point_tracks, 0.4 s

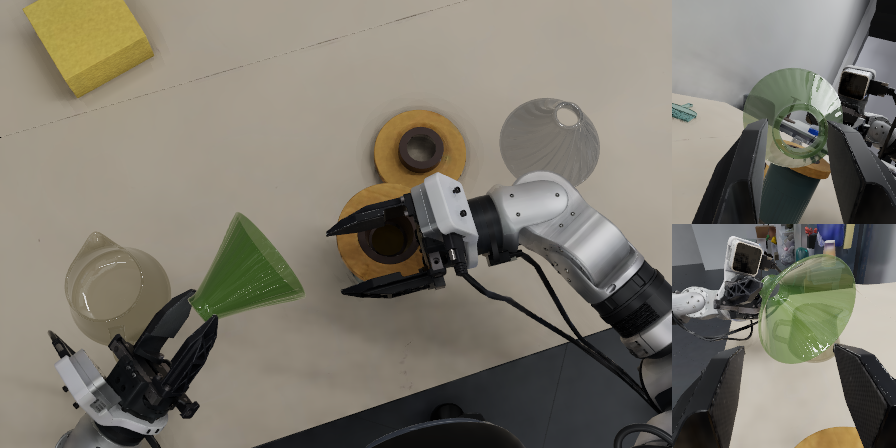R 9 32 769, -97 25 0, -23 -91 34, 49. L -120 76 763, 58 -79 -19, 61 58 -54, 31. Camera 925, 0 -27 -96
0: (482.1, 226.8, 0.769)
1: (356.7, 299.2, 0.758)
2: (337.6, 224.6, 0.781)
10: (120.9, 419.2, 0.786)
11: (211.5, 332.9, 0.749)
12: (179.9, 294.9, 0.777)

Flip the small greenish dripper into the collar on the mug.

0: (481.7, 227.3, 0.768)
1: (356.2, 299.5, 0.757)
2: (337.2, 225.8, 0.780)
10: (121.9, 419.0, 0.785)
11: (202.8, 321.1, 0.756)
12: (190.5, 306.3, 0.767)
